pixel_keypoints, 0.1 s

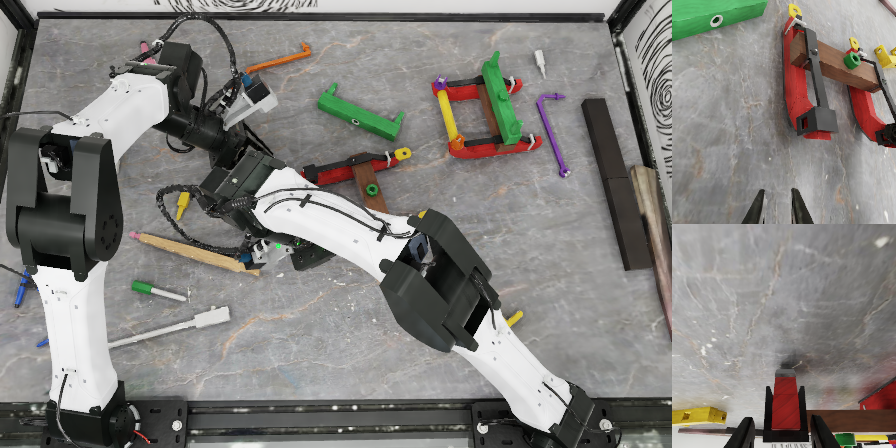R -6 24 846, 44 18 88, -31 -89 34, 35. L -113 -109 893, 79 31 53, 25 63 -74, 15. Camera 853, 2 -36 -93

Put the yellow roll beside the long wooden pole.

R470474447508528458501482456 L364356500433408502429393498
